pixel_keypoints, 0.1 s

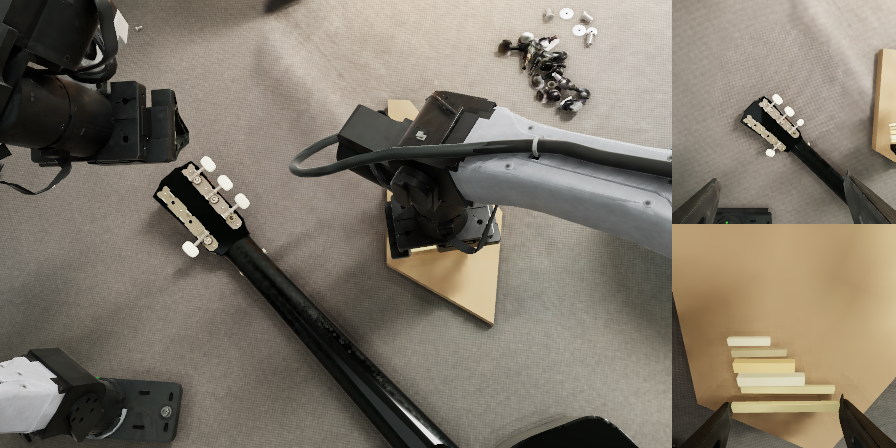R 126 21 689, 17 34 92, 98 -16 -12, 73. L -194 -84 561, 19 -1 98, 98 -2 -19, 84. Camera 706, -16 -33 -93

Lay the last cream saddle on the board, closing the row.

R604472506571537504642519504 L223341500355368499255377500
